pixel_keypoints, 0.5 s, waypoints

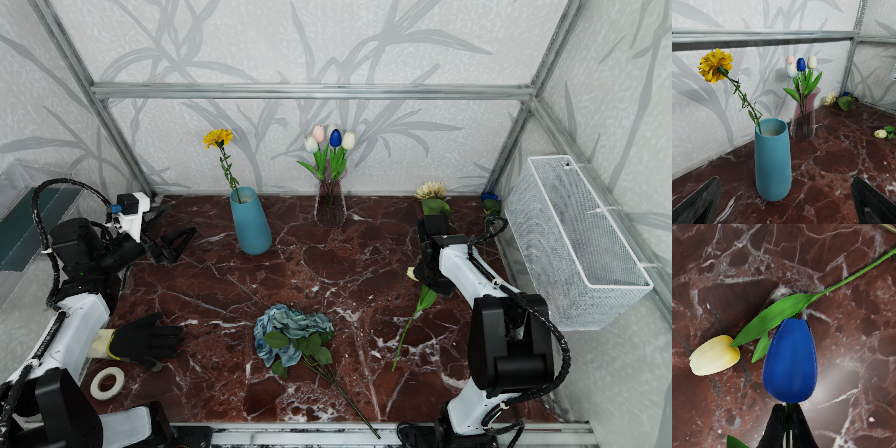R 261 155 910, 25 43 87, 72 52 -46, 2. L -344 -7 766, 65 -52 56, 76 49 -43, 95. Camera 885, 0 -64 -77

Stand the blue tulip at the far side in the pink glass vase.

R601564488599581489603587493 L289542500359516498327476502
